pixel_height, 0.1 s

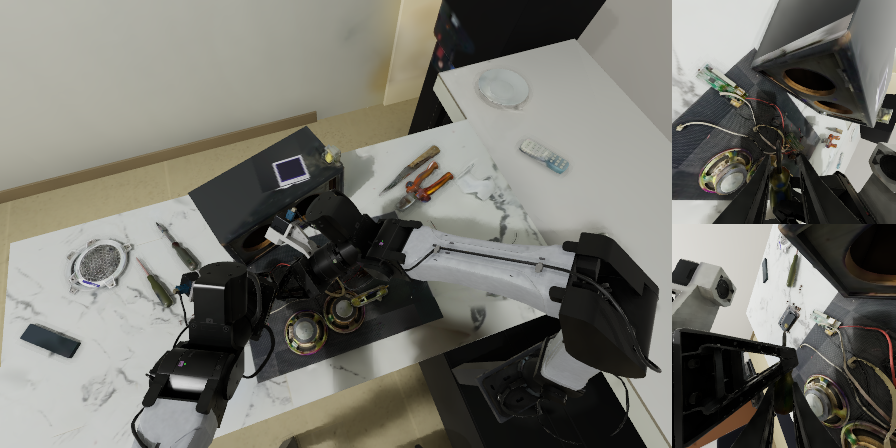R -96 586 129, -78 52 -34, 28 78 56, 19. L -129 587 141, 11 78 61, 33 -61 72, 31. Camera 720, 0 91 41, 100 0 0

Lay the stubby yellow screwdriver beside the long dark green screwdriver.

R284288131501503498481 L268284131501501500499
